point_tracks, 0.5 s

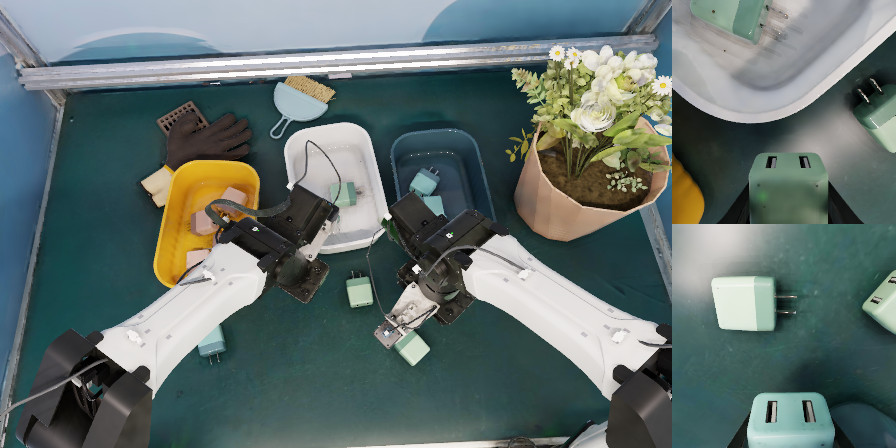R 147 118 775, 2 39 92, -69 -67 30, 41. L -56 82 810, 14 20 97, 84 50 -22, 42. Camera 847, -2 -38 -92
0: (442.4, 276.9, 0.664)
1: (443.6, 312.6, 0.766)
2: (414.7, 285.0, 0.784)
10: (284.8, 265.5, 0.694)
11: (317.6, 283.7, 0.803)
12: (286.7, 264.2, 0.817)

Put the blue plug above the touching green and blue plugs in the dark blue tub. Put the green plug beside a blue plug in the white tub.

0: (443.2, 275.7, 0.661)
1: (440.2, 308.0, 0.765)
2: (418.7, 287.1, 0.778)
10: (282.6, 262.6, 0.679)
11: (313.7, 276.7, 0.791)
12: (290.8, 262.3, 0.801)
